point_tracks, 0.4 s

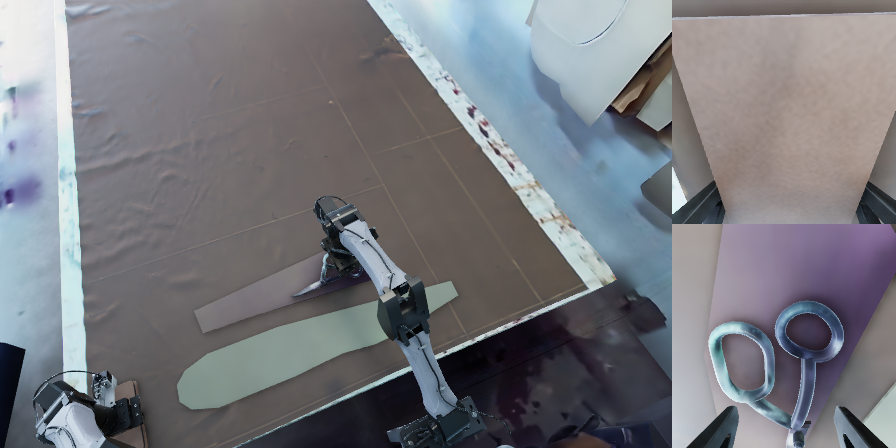R 11 112 1086, -1 49 87, 51 75 -41, 69. L -524 491 922, -3 53 85, 91 -34 25, 87. Camera 1063, 0 -50 -86
0: (341.1, 244.4, 0.981)
1: (332.1, 250.7, 1.104)
2: (348.1, 275.2, 1.068)
10: (97.7, 420.1, 0.821)
11: (144.8, 414.5, 0.935)
12: (99.2, 434.8, 0.909)

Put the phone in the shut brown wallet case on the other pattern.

0: (341.1, 244.5, 0.981)
1: (332.1, 250.7, 1.105)
2: (348.2, 275.3, 1.068)
10: (97.7, 420.1, 0.821)
11: (143.2, 415.1, 0.934)
12: (100.8, 434.0, 0.910)
